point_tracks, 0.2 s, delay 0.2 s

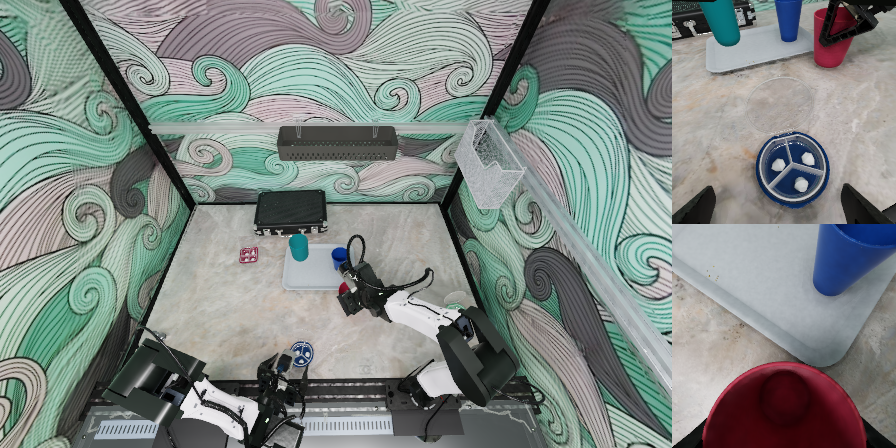R 47 233 898, -34 18 93, 81 -44 38, 74. L -127 396 775, 27 -38 88, 94 30 -16, 91. Camera 898, 1 -64 -77
0: (366.3, 297.5, 0.787)
1: (338.7, 302.7, 0.880)
2: (361.5, 287.3, 0.916)
10: (270.9, 404.3, 0.669)
11: (309.2, 370.9, 0.766)
12: (273.4, 356.2, 0.784)

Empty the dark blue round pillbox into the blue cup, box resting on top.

0: (366.2, 297.4, 0.787)
1: (339.8, 302.0, 0.882)
2: (360.5, 287.9, 0.914)
10: (282.9, 396.9, 0.702)
11: (316.0, 362.7, 0.803)
12: (279.9, 353.3, 0.817)
